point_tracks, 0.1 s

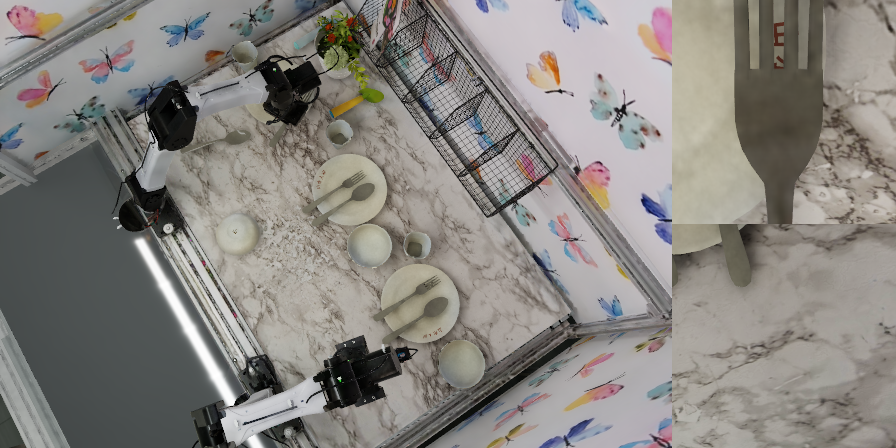R 66 319 1214, 24 14 96, 34 92 -22, 89. L -124 -292 1479, 6 12 99, 85 52 -11, 8. Camera 1445, 0 -23 -97
0: (354.6, 374.1, 1.099)
1: (357.0, 343.8, 1.226)
2: (374.2, 391.4, 1.203)
10: (283.7, 101.1, 1.360)
11: (294.7, 118.8, 1.477)
12: (286.0, 113.6, 1.480)

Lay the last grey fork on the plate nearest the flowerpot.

0: (354.6, 374.2, 1.099)
1: (356.9, 343.6, 1.226)
2: (374.3, 391.5, 1.202)
10: (275.4, 88.9, 1.355)
11: (285.3, 108.2, 1.473)
12: (279.6, 103.8, 1.475)
